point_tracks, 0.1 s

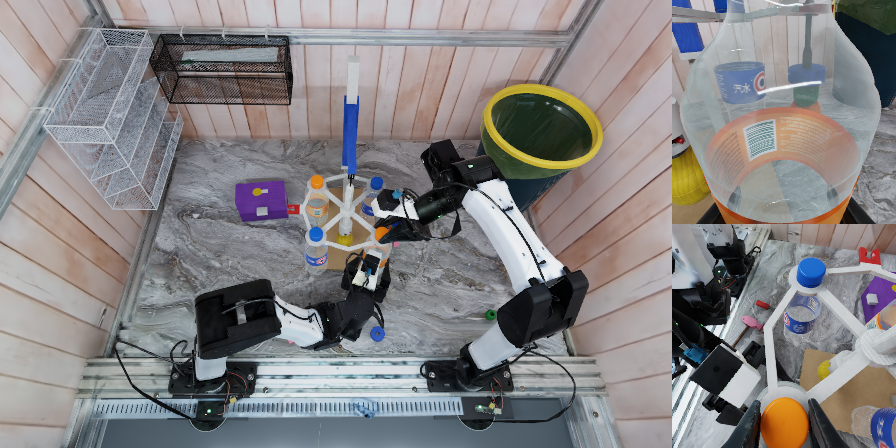R 99 18 781, -77 45 46, -20 -84 50, 29. L 92 86 888, 36 -75 55, 93 33 -16, 56. Camera 947, 1 -50 -86
0: (432.6, 205.7, 0.726)
1: (385.7, 242.5, 0.769)
2: (379.6, 222.6, 0.793)
10: (357.8, 302.5, 0.822)
11: (389.1, 264.9, 0.882)
12: (359.3, 254.0, 0.894)

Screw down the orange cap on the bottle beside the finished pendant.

0: (435.0, 201.3, 0.713)
1: (387.0, 238.0, 0.757)
2: (381.5, 220.4, 0.779)
10: (357.8, 302.2, 0.820)
11: (381.4, 261.7, 0.883)
12: (367.4, 256.5, 0.889)
